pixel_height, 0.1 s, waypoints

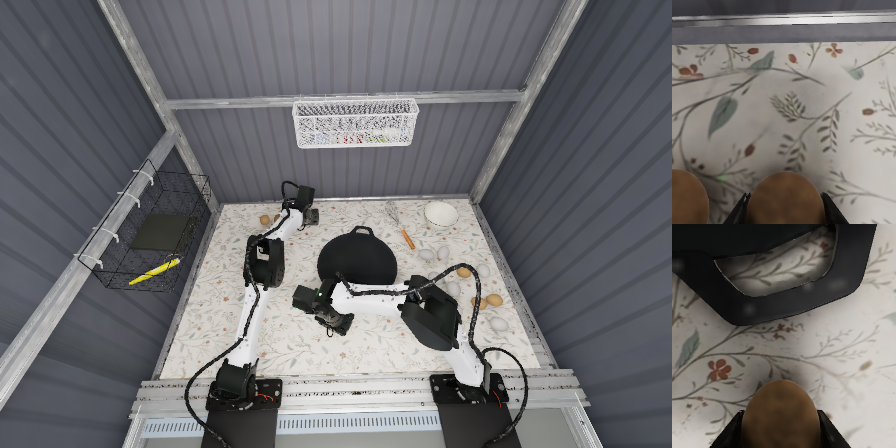R -10 863 318, 10 98 15, 87 -1 -49, 41. L -132 868 758, 0 81 59, 100 0 0, 41. Camera 890, -1 77 64, 100 2 0

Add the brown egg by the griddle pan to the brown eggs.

R338324025500500502497 L307218024501500500496
